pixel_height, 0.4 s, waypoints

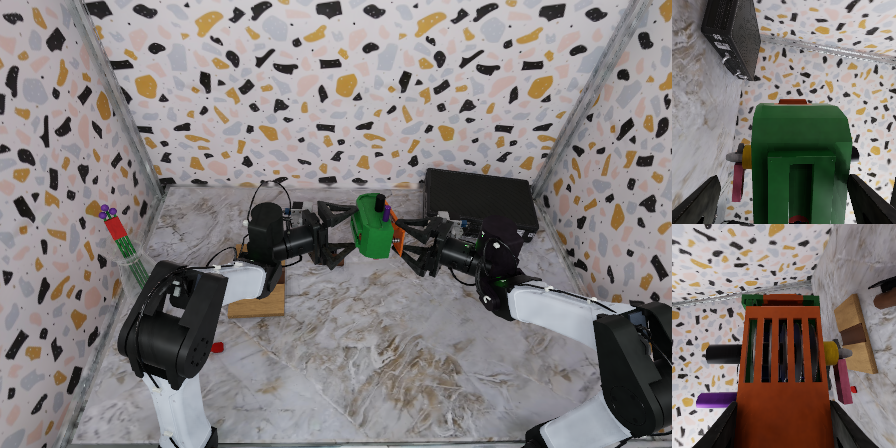R 153 615 517, -86 10 50, 2 99 -17, 62. L 49 631 546, 91 5 41, -3 -98 18, 95. Camera 848, 2 75 66, 100 -3 0

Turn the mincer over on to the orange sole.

R400238232500495500459 L355227223503501499501
